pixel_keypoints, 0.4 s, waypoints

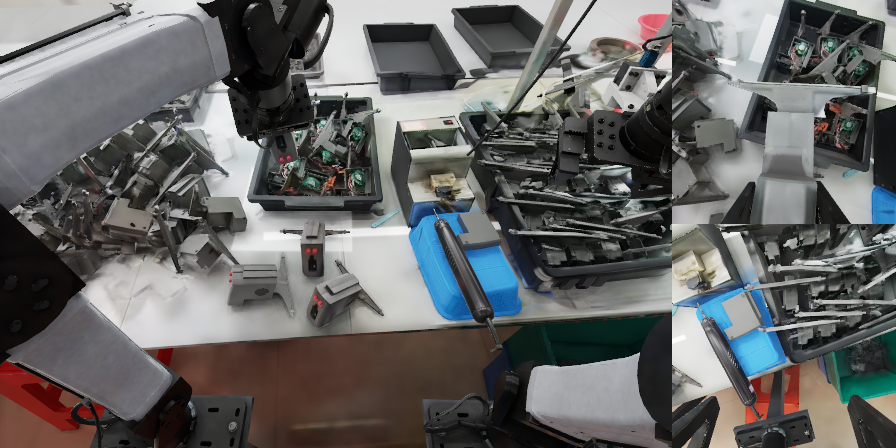R 328 -51 428, 9 38 92, 96 21 -18, 94. L -93 -153 530, -10 4 99, 97 -24 10, 41. Camera 569, -1 -63 -78

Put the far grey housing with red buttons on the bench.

R837344500708426501811452499 L527441473534458471521460487
